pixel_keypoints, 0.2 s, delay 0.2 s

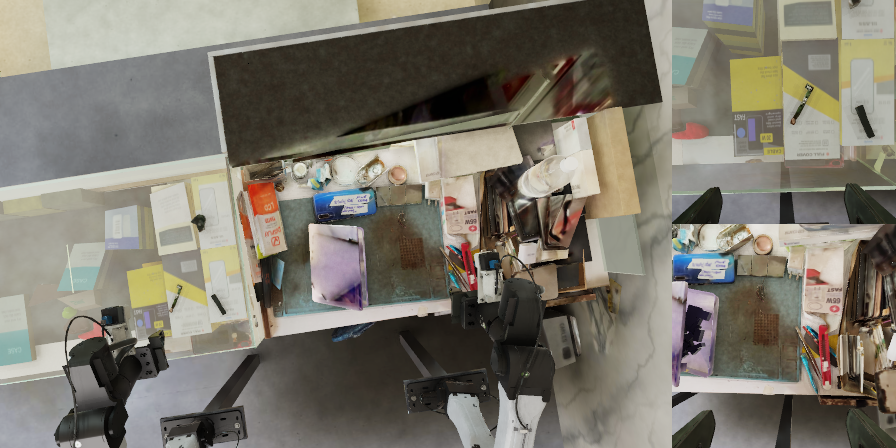R 272 127 1000, -14 -38 91, 99 -14 9, 82. L -380 224 980, -5 -35 93, 99 -15 -1, 78. Camera 1298, 0 -4 -100

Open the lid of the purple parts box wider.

R627607608573580571600573599 L351655571382620570354643572
